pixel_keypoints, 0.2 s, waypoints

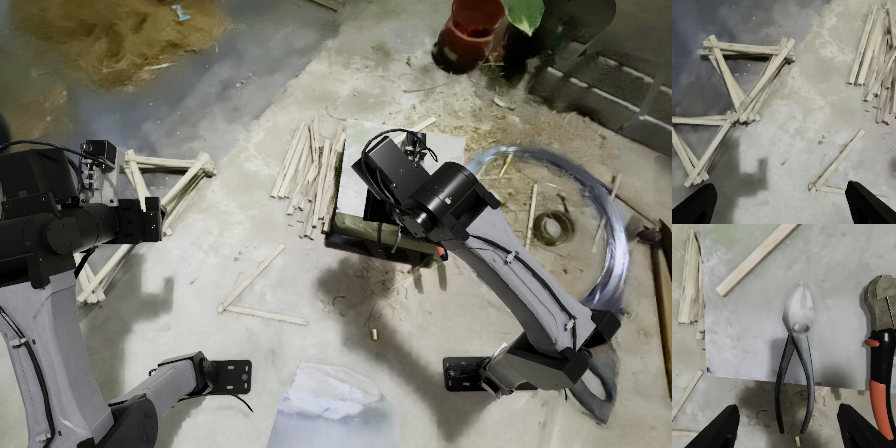R 106 -37 674, 1 -10 100, 99 16 1, 70. L -335 -18 628, -1 -18 98, 100 0 1, 92. Camera 894, 0 -30 -95

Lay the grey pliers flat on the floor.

R570470519535463521588475511
